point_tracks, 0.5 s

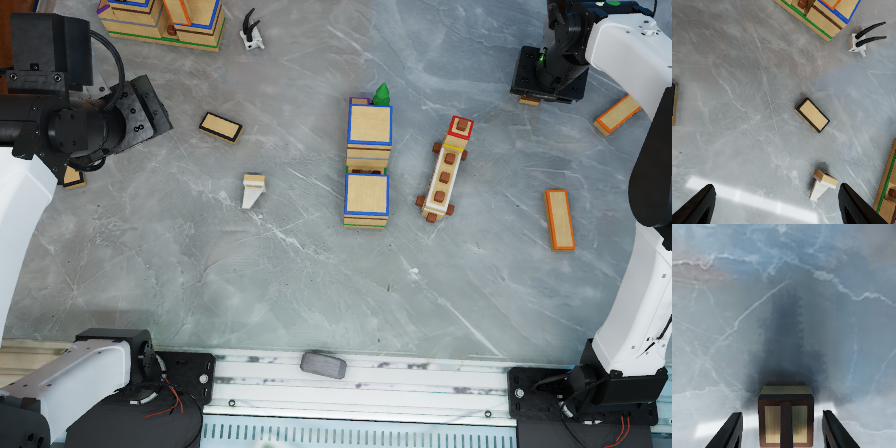R 321 -218 891, 4 8 100, 98 21 -5, 49. L -258 -126 686, 2 -20 98, 92 -38 -9, 81. Camera 792, 1 -32 -95
0: (558.8, 63.8, 0.772)
1: (510.9, 87.0, 0.893)
2: (552.7, 95.3, 0.889)
10: (86.9, 126.2, 0.568)
11: (166.9, 107.9, 0.681)
12: (96.0, 139.6, 0.690)

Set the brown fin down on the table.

0: (557.5, 65.5, 0.779)
1: (510.6, 88.1, 0.901)
2: (552.7, 96.5, 0.896)
10: (86.8, 126.1, 0.568)
11: (166.9, 107.8, 0.681)
12: (95.8, 139.6, 0.690)
